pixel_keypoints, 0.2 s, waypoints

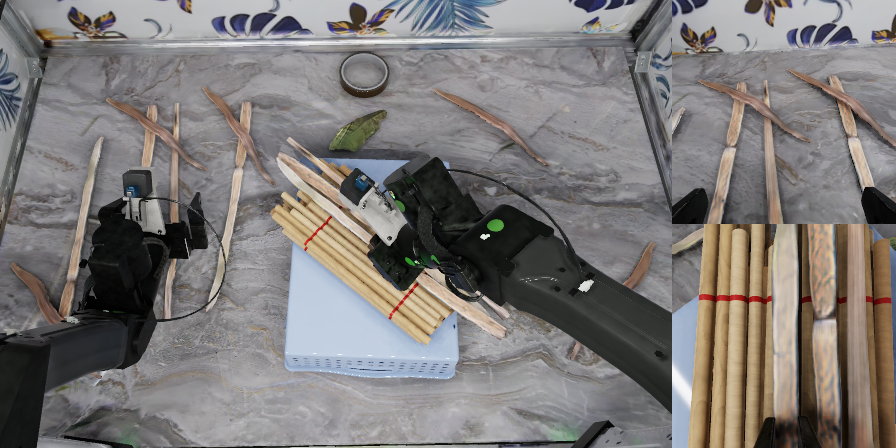R 60 28 755, -40 4 92, 65 -70 31, 14. L -258 -35 835, 1 -70 71, 100 3 2, 94. Camera 838, -1 -41 -91

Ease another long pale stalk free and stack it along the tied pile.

R594529495535548493555512498 L322546496373467504310465505
